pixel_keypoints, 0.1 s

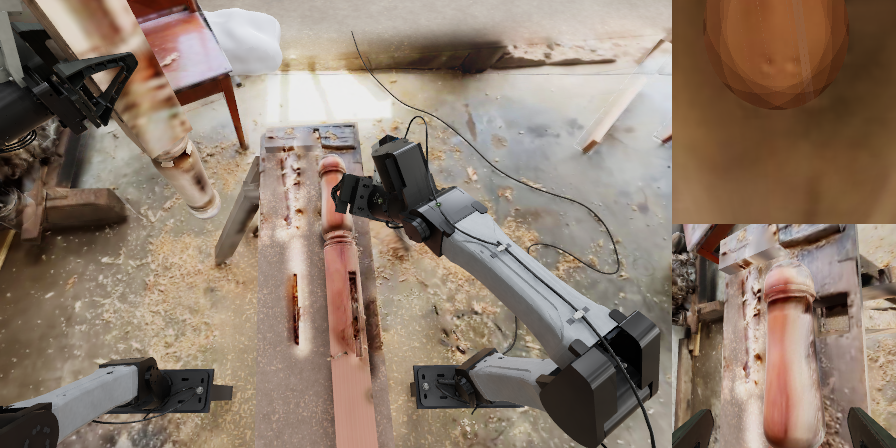R 37 -51 700, -46 -15 88, 86 17 48, 87. L -252 -195 405, 69 -65 32, 73 62 -30, 64. Camera 728, 0 -43 -90

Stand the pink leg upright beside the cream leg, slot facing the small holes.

R552481536492470533539485532 L170328500292262505258217495
